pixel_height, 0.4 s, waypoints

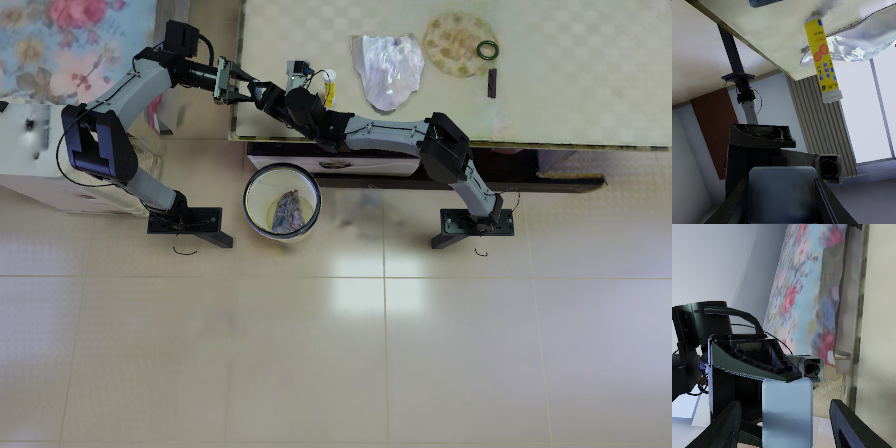R -189 774 505, -76 17 63, 37 91 20, 61. L -204 777 511, 95 31 -9, 18 -28 94, 43. Camera 1409, 0 98 21, 100 0 0

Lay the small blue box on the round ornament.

R260092634500500500439 L254090632500500500457
